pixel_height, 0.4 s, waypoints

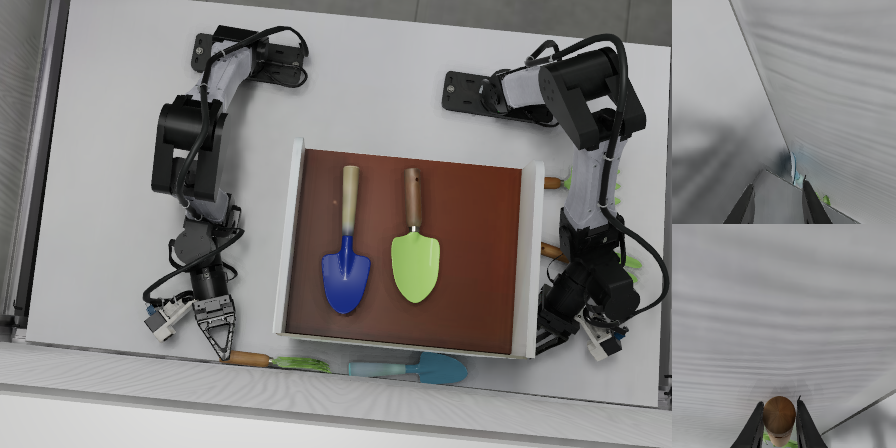R -185 1301 -9, 23 0 -97, -11 99 -3, 21. L 324 1302 4, -43 54 -72, -25 -84 -48, 31. Camera 1367, 0 99 16, 100 0 0

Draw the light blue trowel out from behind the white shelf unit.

R239354060501498502479 L532345065499500500499
